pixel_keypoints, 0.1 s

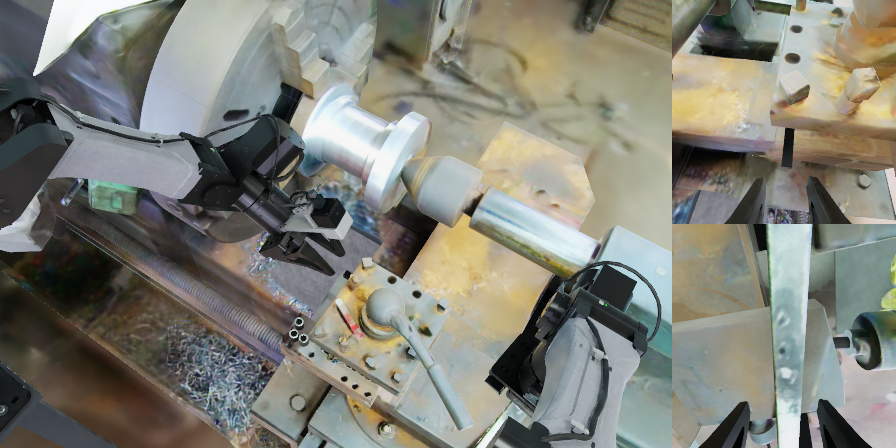R 234 222 767, -1 51 86, 72 60 -35, 52. L -6 50 874, 72 62 31, -45 76 -46, 32. Camera 925, 0 -50 -86

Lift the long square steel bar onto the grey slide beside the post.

R708735528659748523701803525 L438484522494581507510542504
